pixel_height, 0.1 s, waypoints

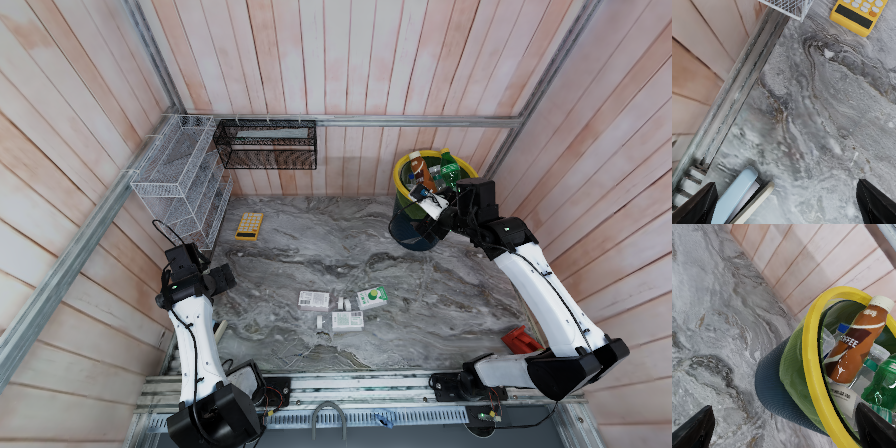R 251 559 490, -31 58 75, 60 -49 63, 90. L -349 714 344, -24 85 48, 88 -2 47, 90. Camera 895, 1 78 62, 100 -1 0

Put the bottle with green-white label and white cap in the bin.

R411239272474474472501 L211284181500500501501
